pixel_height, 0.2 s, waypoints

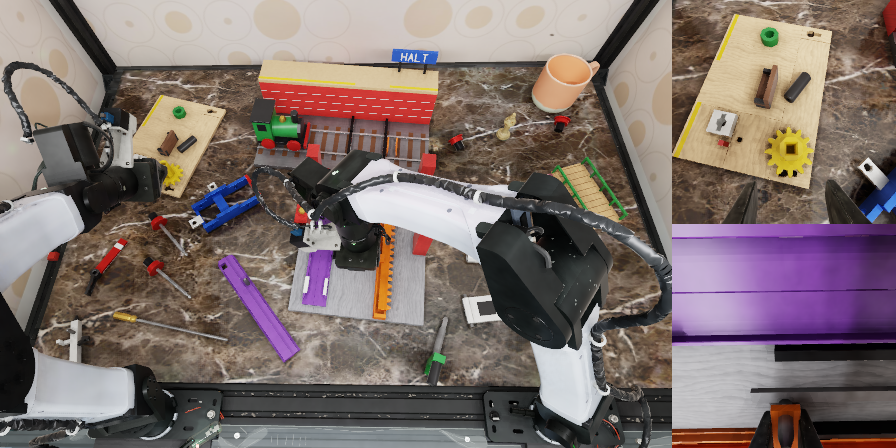R 31 673 261, 14 99 -1, 12 -1 99, 16. L -360 612 407, 5 72 69, 100 -1 -6, 46. Camera 702, -2 90 44, 100 3 0

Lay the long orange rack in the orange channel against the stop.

R364263032499500501515 L149171090500500500499
